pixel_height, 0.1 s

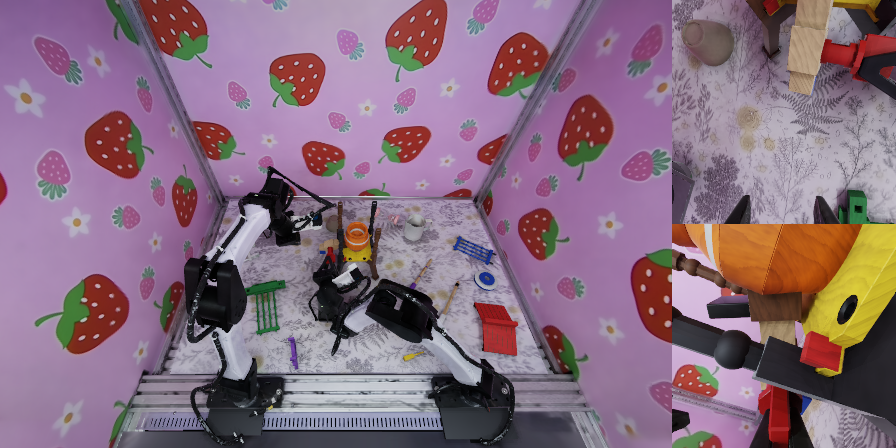R -30 784 493, 1 -2 100, 39 92 2, 9. L -133 709 534, 28 92 27, 18 22 -96, 37. Camera 882, -1 77 64, 100 1 0

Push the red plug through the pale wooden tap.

R328261098500500504491 L297237173500500500501
